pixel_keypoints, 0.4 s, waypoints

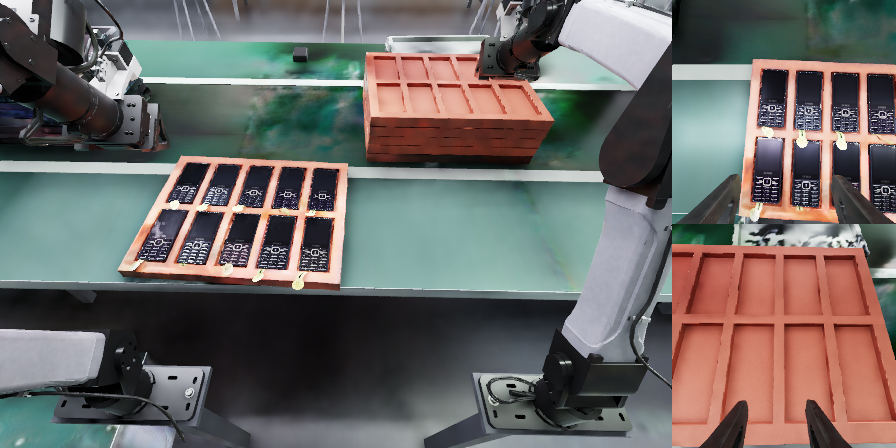R 322 -320 678, 1 -16 99, 100 2 -1, 44. L -307 -131 513, 0 9 100, 100 2 0, 65. Camera 544, 0 -62 -78

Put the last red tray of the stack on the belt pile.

done
